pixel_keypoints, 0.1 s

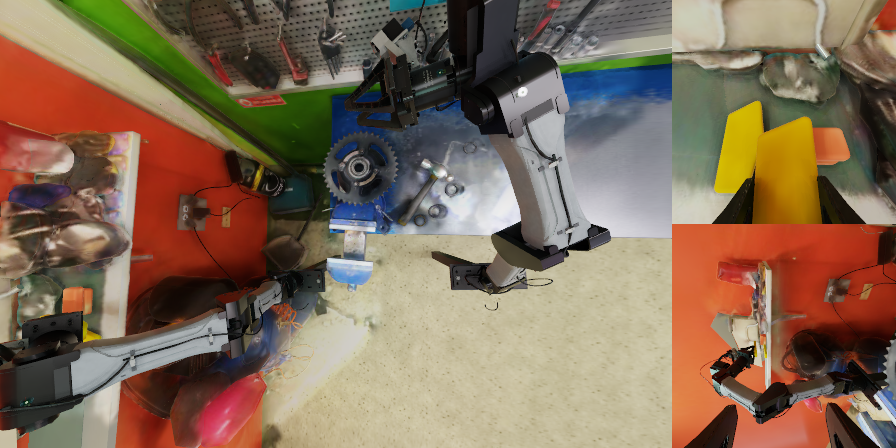R 37 -186 402, -91 15 39, 39 -3 92, 63. L -537 208 471, -70 0 71, 0 -100 0, 46. Camera 826, -20 -4 -98

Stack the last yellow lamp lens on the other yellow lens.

R599293500513316494529348505 L215699517226644519225683517
